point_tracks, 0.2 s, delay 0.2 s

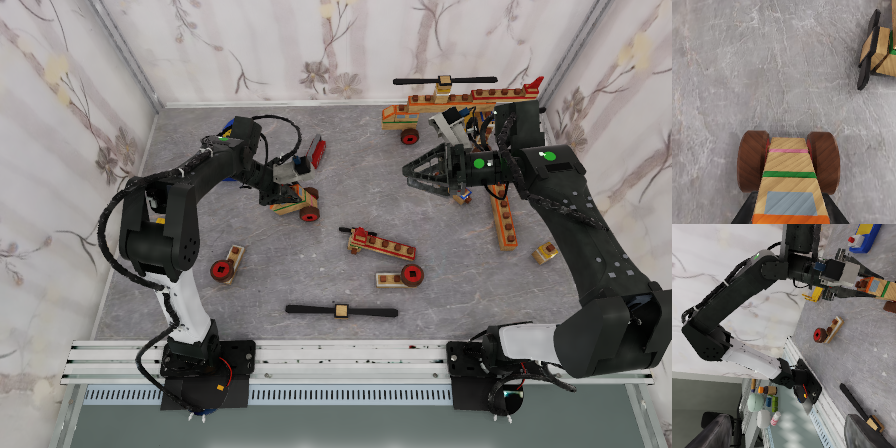R 134 -85 680, -96 7 28, 29 14 95, 69. L -96 -74 938, 66 28 69, 7 90 -44, 31. Camera 879, -2 -47 -88
0: (484.1, 168.8, 0.646)
1: (409.1, 169.3, 0.638)
2: (414.1, 182.2, 0.722)
10: (256.8, 175.4, 0.855)
11: (296.8, 202.8, 0.927)
12: (296.2, 184.7, 0.949)

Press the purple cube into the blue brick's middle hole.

0: (484.1, 168.8, 0.646)
1: (409.1, 169.2, 0.637)
2: (414.1, 182.2, 0.722)
10: (259.5, 179.1, 0.862)
11: (301.0, 200.9, 0.932)
12: (301.0, 194.0, 0.942)
